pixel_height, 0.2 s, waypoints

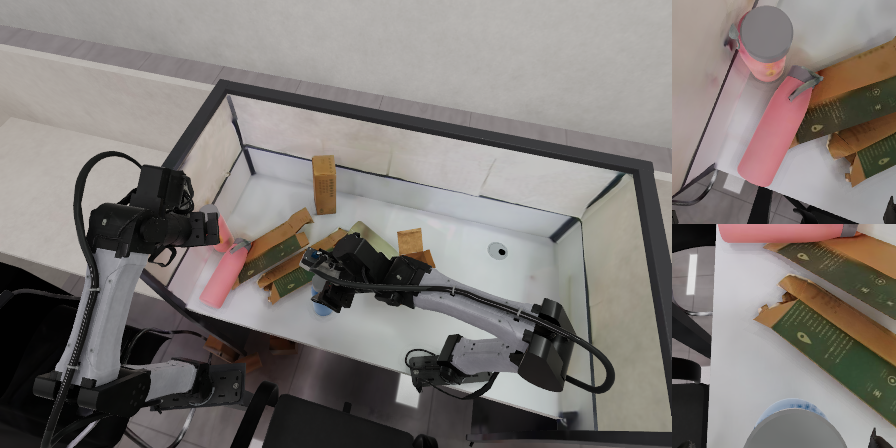R -40 787 298, -66 72 21, 33 2 95, 74. L -309 667 370, -4 89 46, 100 0 9, 92. Camera 982, -1 86 50, 100 1 0

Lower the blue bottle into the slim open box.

R323283187501501497499 L193232316
